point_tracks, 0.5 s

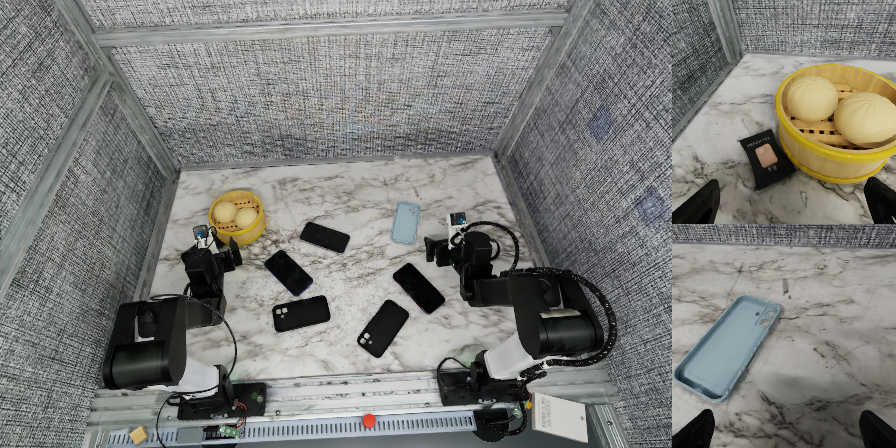R 302 40 986, -14 -45 88, 99 -12 9, 94. L -334 57 957, -24 -55 80, 97 -21 15, 94. Camera 921, -3 -55 -83
0: (462.9, 261.4, 0.880)
1: (423.8, 240.8, 0.981)
2: (462.9, 235.6, 0.991)
10: (211.8, 274.0, 0.861)
11: (234.8, 240.4, 0.966)
12: (192.0, 249.4, 0.948)

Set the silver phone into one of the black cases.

0: (453.1, 258.6, 0.876)
1: (408.2, 247.1, 0.968)
2: (443.2, 232.2, 0.993)
